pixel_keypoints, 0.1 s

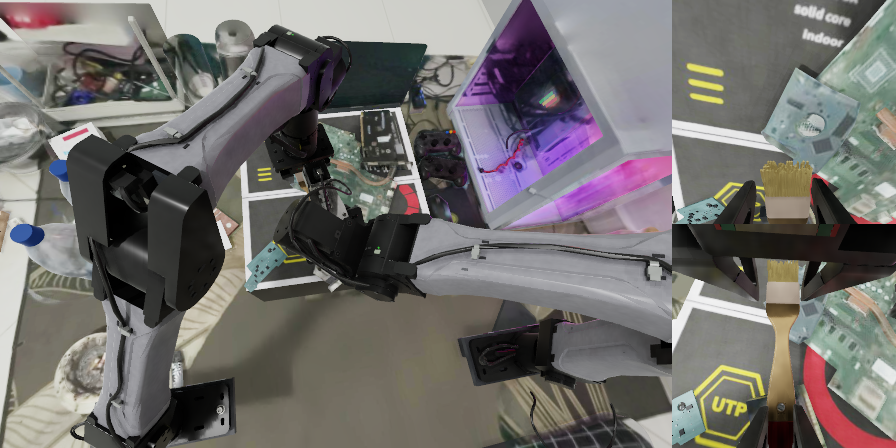R -26 -9 530, -28 -31 91, 93 -32 17, 18. L -67 -97 568, -8 36 93, 93 -31 20, 41. Camera 565, 7 -34 -94

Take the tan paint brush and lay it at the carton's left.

R505530500477497501493489499 L464363493478418492454429497
